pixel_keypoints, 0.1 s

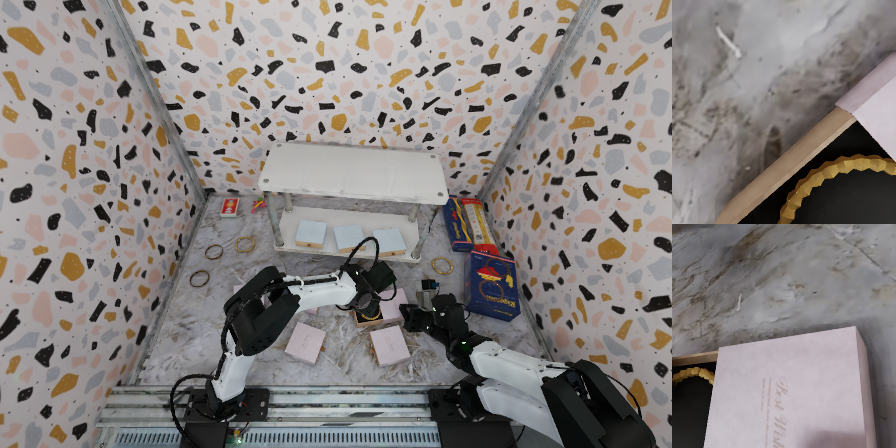R 200 249 865, -47 -15 87, 86 15 49, 2. L 75 240 887, 11 37 92, 85 44 -28, 7. Camera 870, 2 -64 -77

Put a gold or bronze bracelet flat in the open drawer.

R599660505565637507573638510 L522609497525619499521615496
